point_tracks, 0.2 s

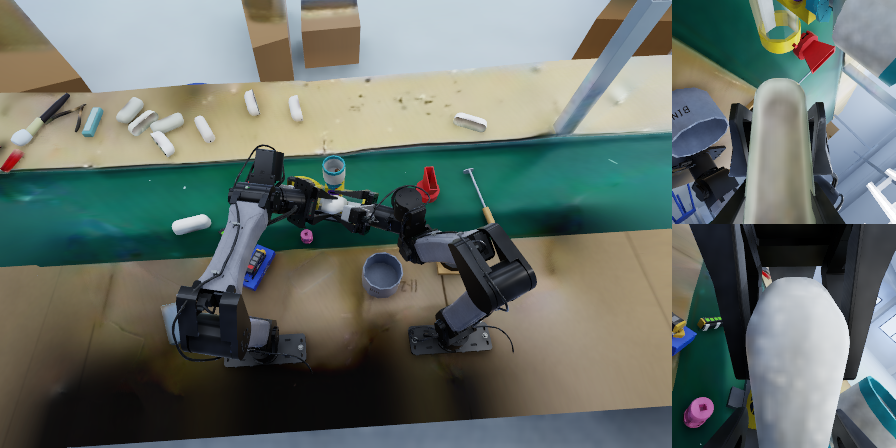R 5 -49 946, -93 -27 25, 23 -95 -20, 55. L -14 -44 894, 78 5 62, 23 -95 -21, 35. Camera 982, -2 -48 -88
0: (384.3, 217.5, 0.917)
1: (334.4, 218.9, 0.954)
2: (341.4, 189.7, 0.939)
10: (285.7, 200.8, 0.820)
11: (332.7, 194.1, 0.888)
12: (327.3, 216.7, 0.900)

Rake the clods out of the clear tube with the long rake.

0: (395.5, 221.4, 0.912)
1: (344.8, 224.4, 0.948)
2: (351.2, 194.7, 0.933)
10: (285.7, 200.7, 0.820)
11: (330.9, 201.2, 0.892)
12: (329.0, 209.4, 0.896)
